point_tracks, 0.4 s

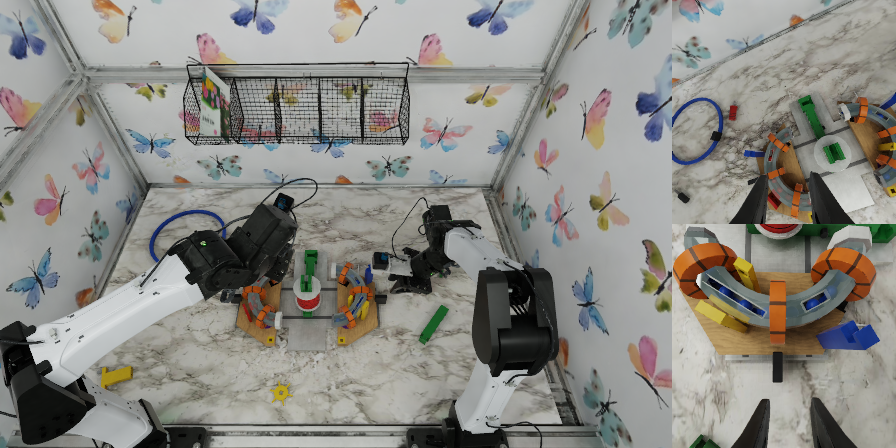R 142 145 900, -51 50 70, 0 -81 59, 32. L -124 48 749, 9 -10 99, 92 40 -4, 31. Camera 883, 0 -63 -78
0: (428.6, 262.9, 0.816)
1: (395.6, 294.2, 0.884)
2: (393.7, 274.5, 0.915)
10: (256.4, 259.5, 0.630)
11: (286.1, 253.1, 0.748)
12: (262.9, 242.8, 0.750)

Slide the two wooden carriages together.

0: (425.7, 267.5, 0.826)
1: (394.0, 299.8, 0.892)
2: (392.1, 280.9, 0.924)
10: (230.2, 244.6, 0.664)
11: (261.8, 255.1, 0.778)
12: (243.6, 240.3, 0.786)
